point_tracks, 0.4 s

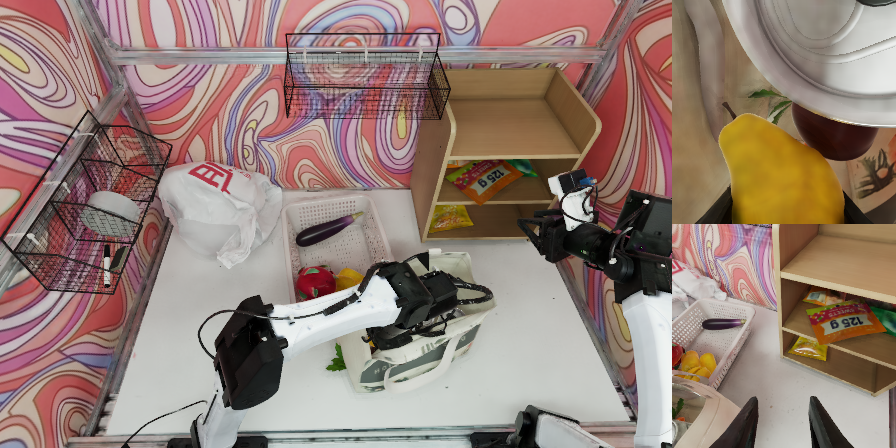R 364 -8 700, -39 -34 85, 90 -33 28, 34. L 78 221 776, -16 42 89, 45 84 -31, 54. Camera 872, -1 -65 -76
0: (594.6, 245.2, 0.598)
1: (520.6, 224.7, 0.693)
2: (542.5, 215.3, 0.708)
10: (391.0, 320.3, 0.669)
11: (382.7, 348.1, 0.765)
12: (365.5, 315.0, 0.787)

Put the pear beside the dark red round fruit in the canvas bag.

0: (594.6, 245.1, 0.598)
1: (520.6, 224.7, 0.693)
2: (542.5, 215.3, 0.708)
10: (389.8, 319.9, 0.665)
11: (380.1, 344.8, 0.763)
12: (365.8, 317.2, 0.782)
